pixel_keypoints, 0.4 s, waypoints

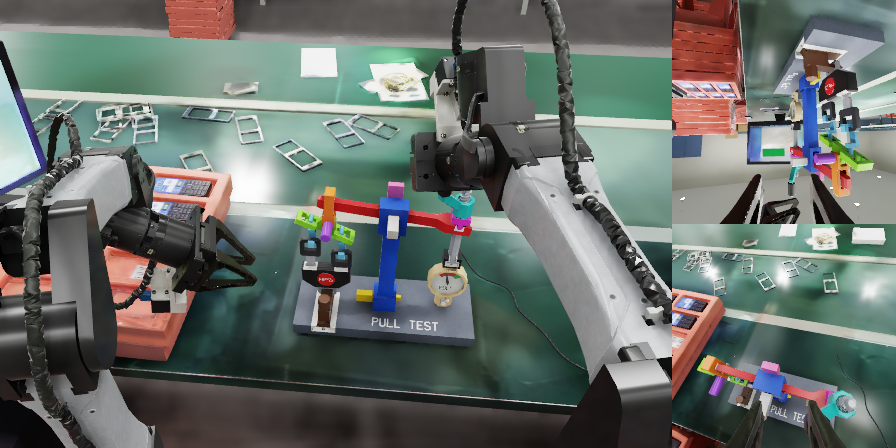R 118 -75 729, -19 -7 98, 98 -5 19, 33. L -117 59 769, 81 35 48, -16 -65 74, 36. Camera 730, 0 -76 -64

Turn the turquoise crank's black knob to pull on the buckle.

R632422521582438524626435517 L325521500410544502412592498
